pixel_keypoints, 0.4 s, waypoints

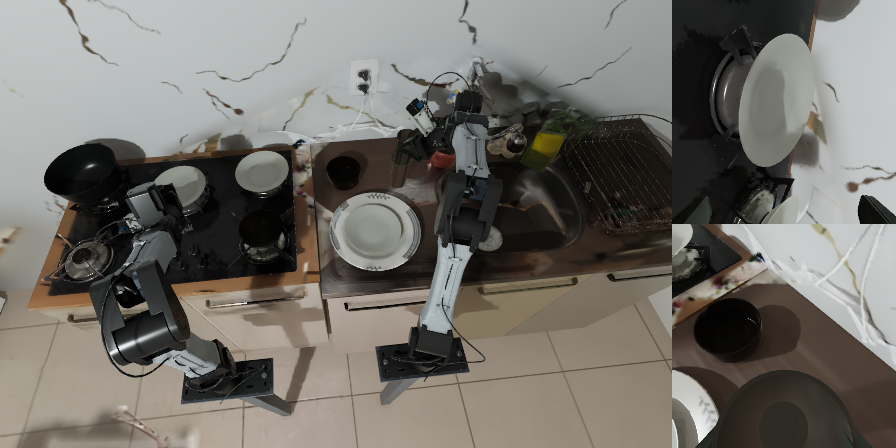R 200 -230 994, -62 -9 78, 60 -69 40, 58. L -430 -55 931, -28 -37 88, -22 -87 -44, 84. Camera 902, -3 -53 -85

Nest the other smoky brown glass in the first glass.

R607372500567383509575372492 L331494500330444502345493498
